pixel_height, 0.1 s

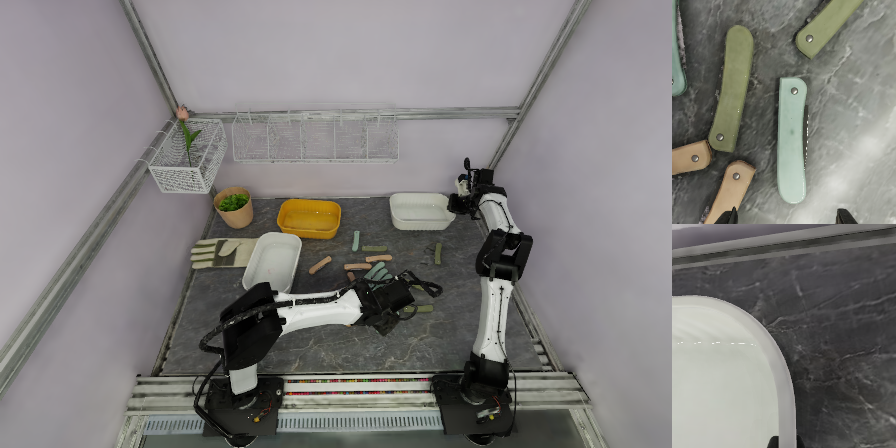R 459 795 747, -18 81 56, 98 22 -1, 6. L 141 783 302, 31 91 28, 65 1 -76, 47. Camera 875, 0 77 64, 100 -1 0

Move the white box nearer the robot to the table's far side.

R450206087504499501494 L383316092500500500499
